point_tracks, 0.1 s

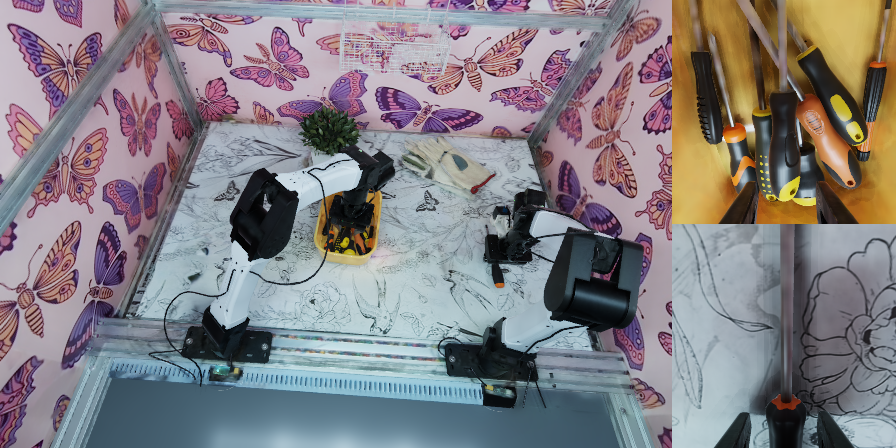R 426 93 941, 0 41 91, 100 5 -3, 39. L 32 13 929, -8 55 83, 96 25 -8, 34. Camera 854, 1 -55 -84
0: (515.8, 242.9, 0.832)
1: (483.9, 258.2, 0.942)
2: (506.2, 259.4, 0.941)
10: (353.5, 201.5, 0.830)
11: (358.0, 231.4, 0.927)
12: (338.2, 226.2, 0.932)

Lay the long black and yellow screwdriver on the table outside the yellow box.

0: (515.8, 242.9, 0.832)
1: (483.7, 258.2, 0.942)
2: (506.4, 259.4, 0.941)
10: (352.8, 205.9, 0.845)
11: (357.1, 233.9, 0.945)
12: (337.7, 228.9, 0.948)
